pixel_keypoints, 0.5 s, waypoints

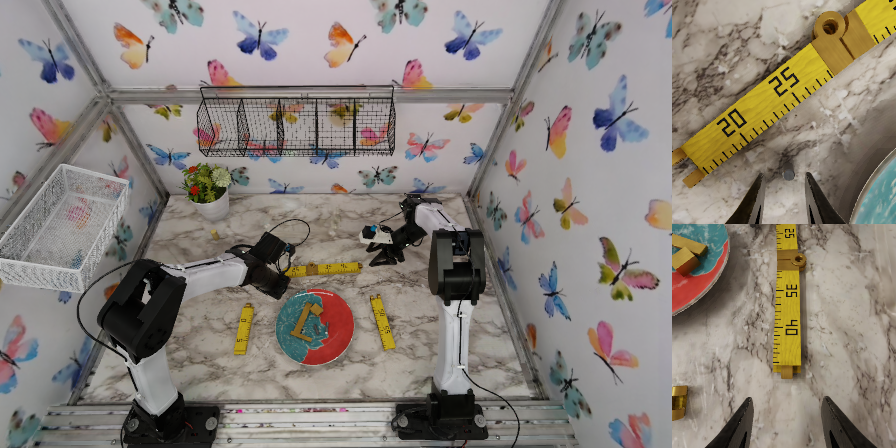R 107 99 983, -69 52 51, -9 -75 65, 49. L -164 183 956, 18 37 91, 86 38 -33, 31. Camera 884, 0 -63 -77

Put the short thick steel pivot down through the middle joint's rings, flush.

R567519501537565498534533504 L430581507452599508439589505
